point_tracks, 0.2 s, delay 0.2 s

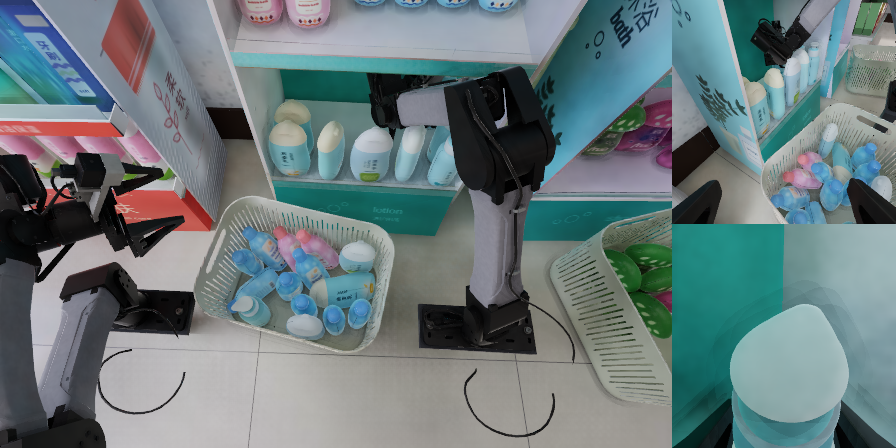R 232 -287 802, 75 -39 53, 61 72 -34, 67. L -263 -42 558, 83 -32 46, 49 80 -33, 91. Camera 905, 0 -39 -92
0: (405.8, 105.5, 0.738)
1: (427.5, 82.3, 0.817)
2: (455.3, 105.8, 0.787)
10: (73.6, 221.4, 0.503)
11: (176.9, 225.7, 0.539)
12: (152.6, 169.3, 0.576)

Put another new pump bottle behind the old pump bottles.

0: (405.2, 93.0, 0.686)
1: (426.9, 63.6, 0.758)
2: (458.2, 87.8, 0.732)
10: (73.5, 221.4, 0.503)
11: (176.9, 225.9, 0.539)
12: (152.5, 169.1, 0.576)
